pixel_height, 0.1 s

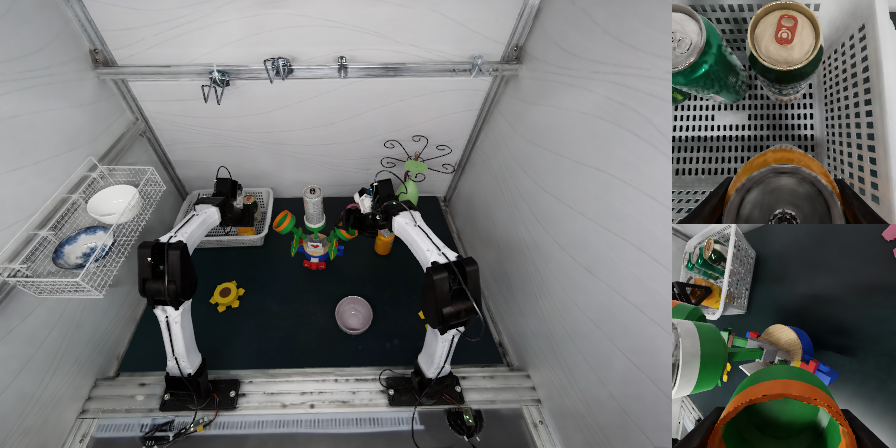R 36 680 563, -64 69 34, 77 62 18, 75. L -343 758 664, -2 84 54, 100 1 2, 66. Camera 882, 0 76 65, 100 0 0

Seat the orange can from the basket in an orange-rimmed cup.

R347228202500500500460 L239208184506500499460
